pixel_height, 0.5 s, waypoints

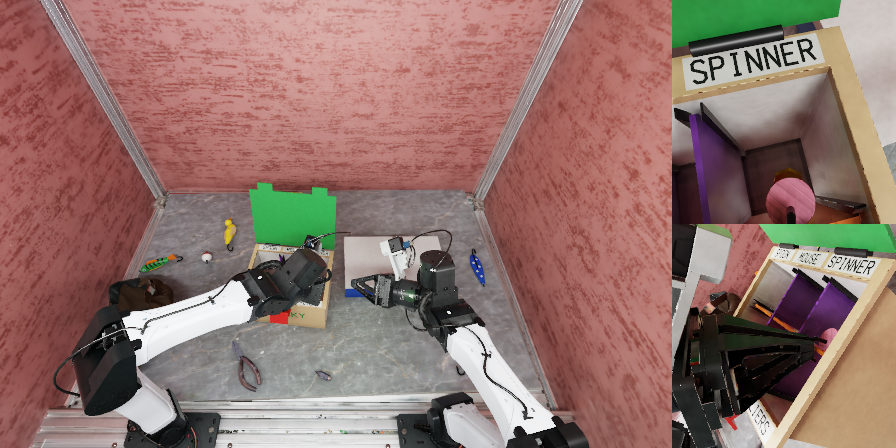R 61 672 377, -86 32 39, 49 72 49, 35. L -53 734 422, 25 74 62, 94 -3 -35, 6. Camera 892, 1 77 63, 100 -1 0

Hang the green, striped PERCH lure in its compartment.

R360283220500500500499 L305273203498500502516
